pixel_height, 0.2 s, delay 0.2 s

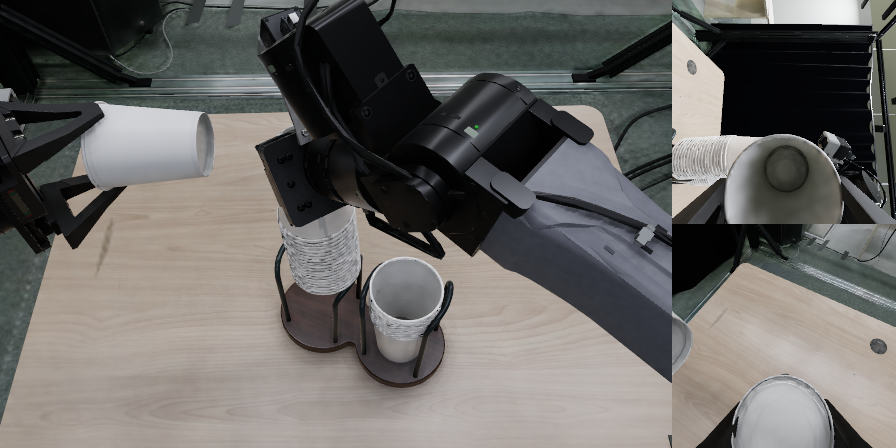R -38 424 357, -35 69 63, 87 -1 49, 51. L -211 403 354, 83 1 56, 0 -100 1, 75. Camera 718, -2 83 56, 100 3 0

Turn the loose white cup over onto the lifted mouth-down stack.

R309157300495500496496 L101148315500500500498
